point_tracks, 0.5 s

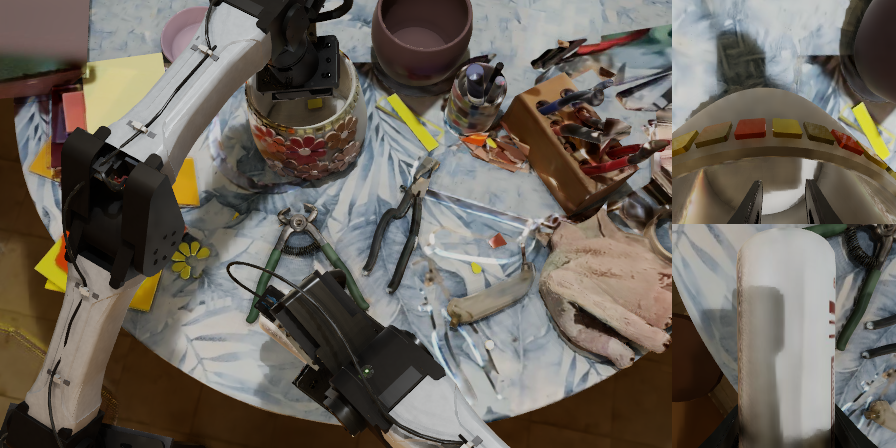R 4 152 761, -13 11 99, 60 -79 17, 57. L -30 -182 895, 21 15 97, 98 -4 -20, 32. Camera 870, 0 -33 -94
0: (356.1, 367.6, 0.643)
1: (319.5, 384.9, 0.755)
2: (359.6, 329.7, 0.768)
10: (288.9, 53.0, 0.779)
11: (332.2, 87.2, 0.890)
12: (294.9, 90.5, 0.901)

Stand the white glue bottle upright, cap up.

0: (318.2, 366.1, 0.626)
1: (327.8, 359.1, 0.746)
2: (336.0, 328.4, 0.745)
10: (277.8, 38.4, 0.709)
11: (326.0, 71.1, 0.821)
12: (285.6, 73.8, 0.832)
